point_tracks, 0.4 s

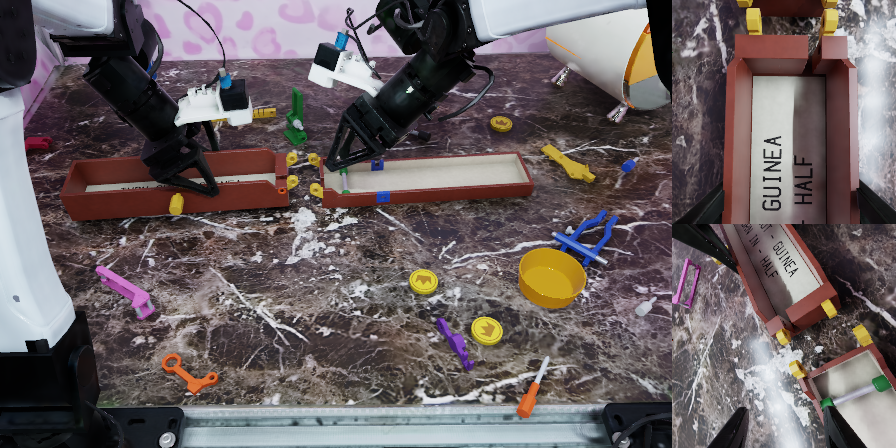R 9 -85 709, -67 58 47, 36 -31 88, 47. L -168 -72 751, 51 59 62, 8 69 -72, 72. Camera 540, -2 -70 -72
0: (412.0, 91.8, 0.652)
1: (333.2, 162.3, 0.679)
2: (351.5, 151.6, 0.738)
10: (146.7, 106.4, 0.677)
11: (208.7, 192.8, 0.718)
12: (214.0, 150.1, 0.785)

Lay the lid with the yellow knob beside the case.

0: (412.1, 91.9, 0.652)
1: (333.4, 162.2, 0.680)
2: (351.4, 151.7, 0.738)
10: (159.2, 109.5, 0.684)
11: (219.6, 185.3, 0.742)
12: (222.1, 161.9, 0.778)
